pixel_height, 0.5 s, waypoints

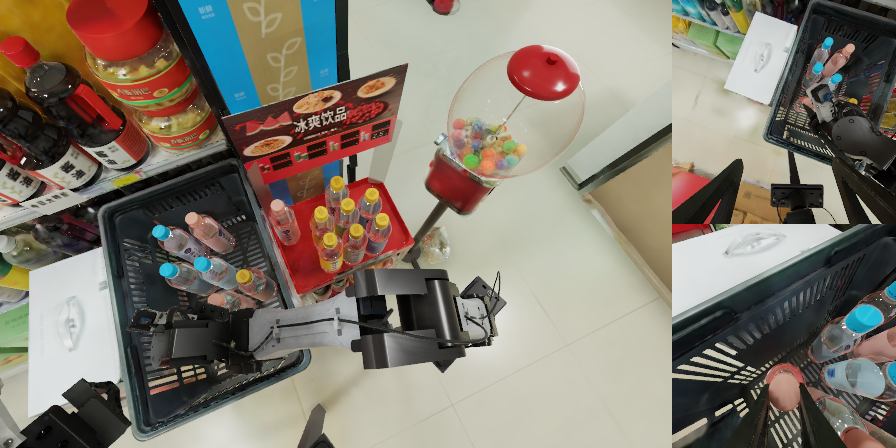R -297 640 34, -72 68 16, 23 0 97, 28. L -298 406 -81, -30 90 32, 73 0 68, 92. Camera 830, 0 93 36, 100 0 0

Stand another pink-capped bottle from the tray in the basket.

R192330176501501497484 L072423424
